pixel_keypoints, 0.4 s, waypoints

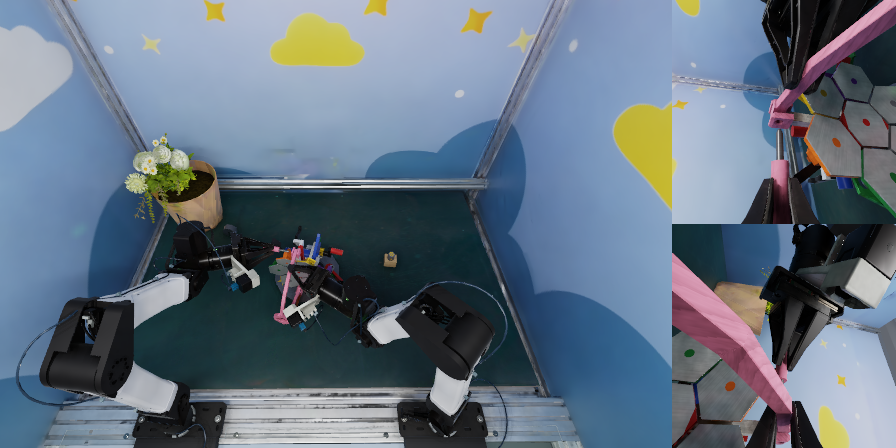R -105 113 790, -85 -46 26, -5 -42 -91, 8. L -171 66 816, 94 -15 30, -7 80 60, 12. Camera 889, 0 -63 -77

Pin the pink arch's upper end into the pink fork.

R499605500459569495457566505 L387551502436542496436533505
